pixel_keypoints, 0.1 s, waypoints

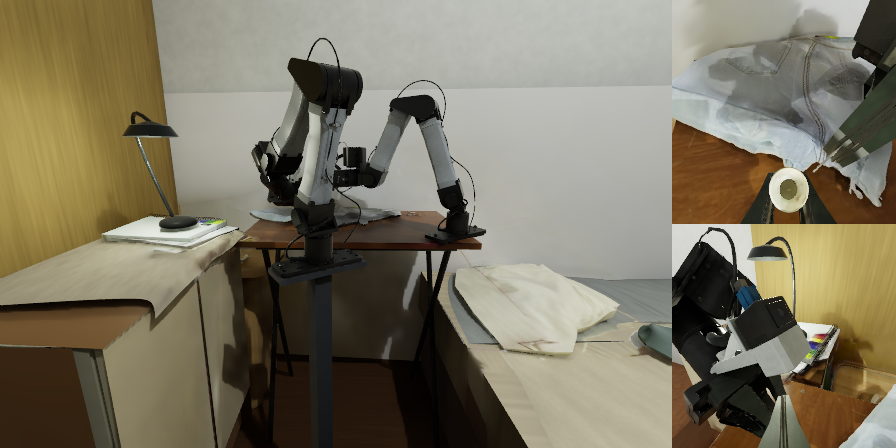R -105 -134 964, -94 10 -34, -35 -22 91, 0. L -127 -68 971, 21 30 93, 97 4 -24, 19. Camera 262, 0 -97 -24

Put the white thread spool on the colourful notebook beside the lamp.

R500434499464437504464437495 L445444499464468500455468498
